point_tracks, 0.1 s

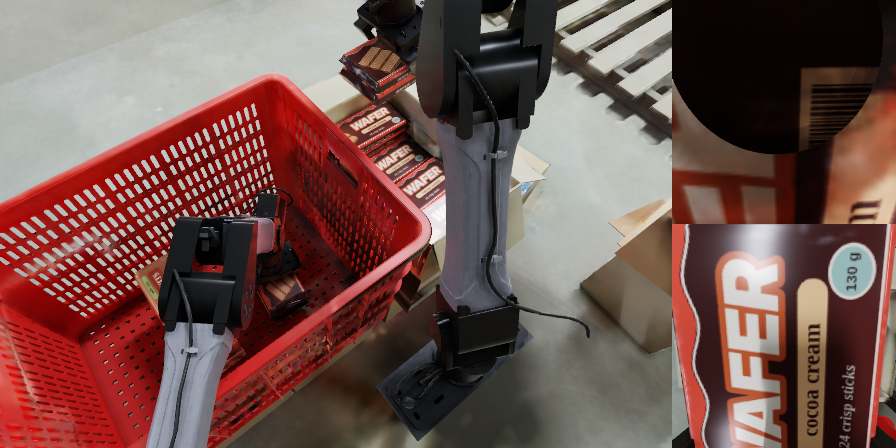R 105 -266 684, 24 34 91, 62 67 -41, 77. L -144 113 956, -8 39 92, 87 -43 26, 77. Camera 911, 0 -50 -87
0: (393.0, -5.4, 0.575)
1: (381.6, 41.9, 0.704)
2: (423.1, 72.9, 0.664)
10: (267.3, 257.4, 0.846)
11: (290.4, 264.9, 0.968)
12: (251.1, 284.8, 0.943)

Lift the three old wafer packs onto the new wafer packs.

0: (390.8, -4.5, 0.573)
1: (380.0, 43.4, 0.701)
2: (420.3, 72.6, 0.664)
10: (265.7, 253.5, 0.831)
11: (289.0, 262.3, 0.953)
12: (251.1, 281.5, 0.930)
